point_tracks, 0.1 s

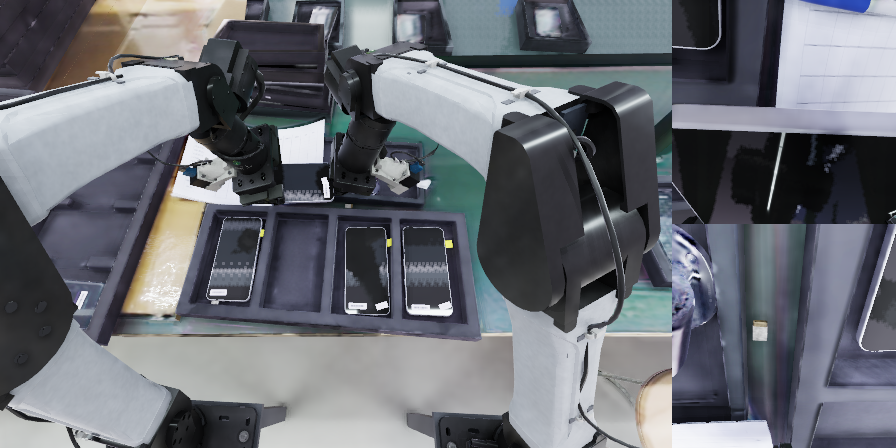R 8 -61 577, -25 47 85, -2 87 -49, 0. L -103 -76 559, 28 26 92, -13 -94 31, 76. Camera 551, -3 -48 -88
0: (361.8, 145.1, 0.475)
1: (340.6, 185.9, 0.582)
2: (340.5, 195.0, 0.572)
10: (238.6, 146.9, 0.448)
11: (275.0, 156.0, 0.574)
12: (279.0, 205.8, 0.544)

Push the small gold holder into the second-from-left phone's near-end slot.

0: (364.7, 143.5, 0.477)
1: (346.3, 183.1, 0.586)
2: (346.1, 192.3, 0.577)
10: (239.1, 147.0, 0.448)
11: (276.0, 160.1, 0.571)
12: (279.7, 201.2, 0.546)
